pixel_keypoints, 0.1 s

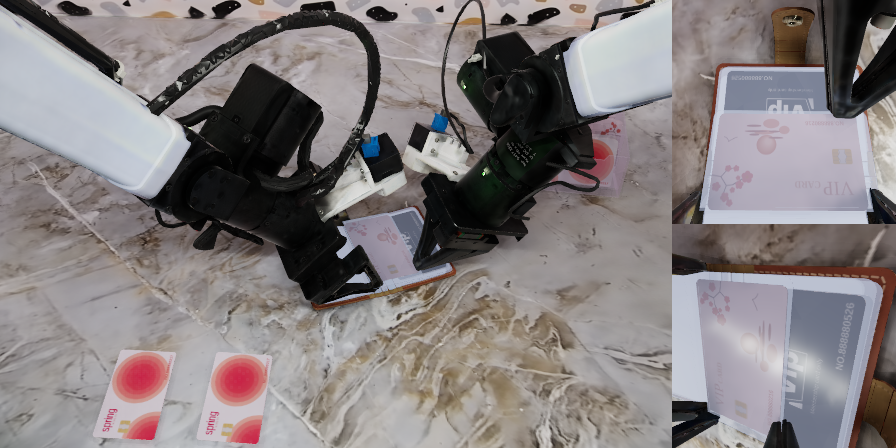R 92 34 635, -49 61 62, 81 7 58, 0. L 18 26 646, 63 33 71, 35 69 -63, 89. Camera 517, -1 -67 -74

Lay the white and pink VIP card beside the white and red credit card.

R658449505579565503593565503 L438478499536592503502491494
